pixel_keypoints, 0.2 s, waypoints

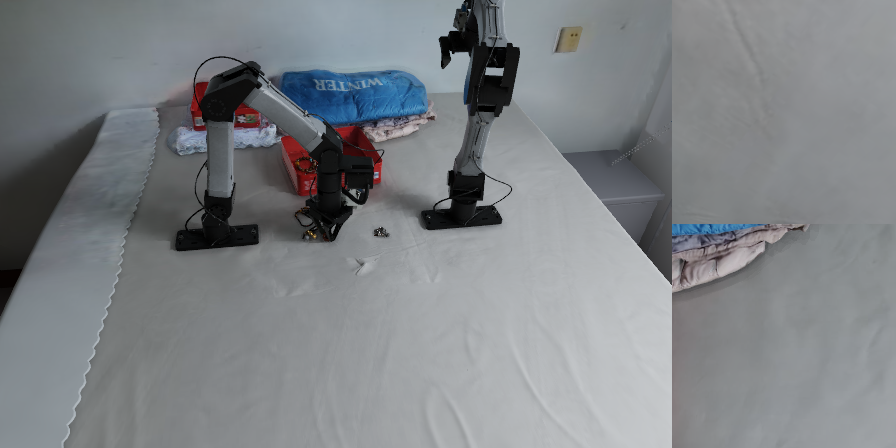R 330 -423 1426, -8 41 91, 99 -6 11, 92. L -19 25 1324, -2 79 62, 68 46 -57, 27. Camera 856, 0 -78 -62

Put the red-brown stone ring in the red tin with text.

R638213500602263500645261500 L495431478504499481492489479
